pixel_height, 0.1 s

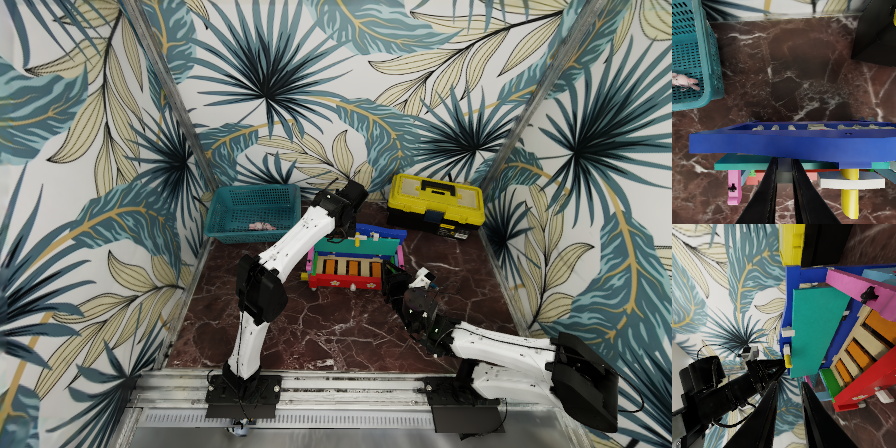R 159 680 396, -27 14 95, 0 99 -15, 26. L 21 683 525, 1 90 44, 100 2 -5, 16. Camera 893, 2 78 63, 100 -2 0

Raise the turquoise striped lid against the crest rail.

R386266214500500500501 L338233206496500498497
